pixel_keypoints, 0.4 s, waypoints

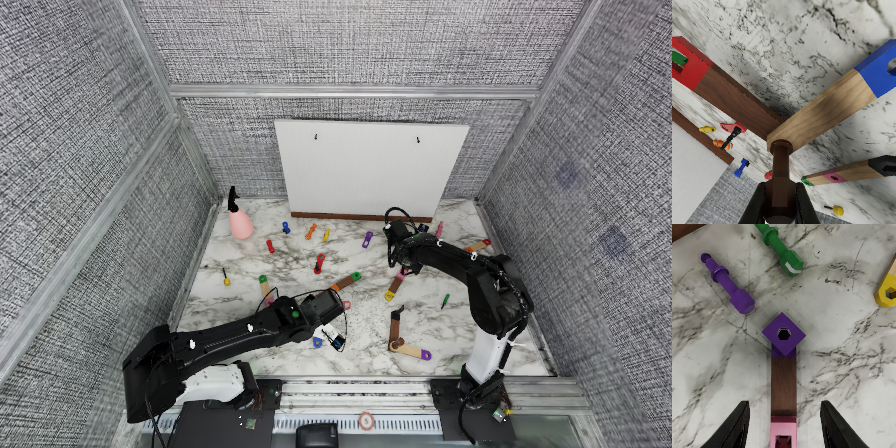R 256 121 966, 29 20 94, 83 43 -35, 50. L -73 250 807, 1 11 99, -62 78 -8, 19. Camera 886, 0 -64 -77

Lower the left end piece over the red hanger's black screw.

R571547500563544502583560498 L469637474472630478476621477
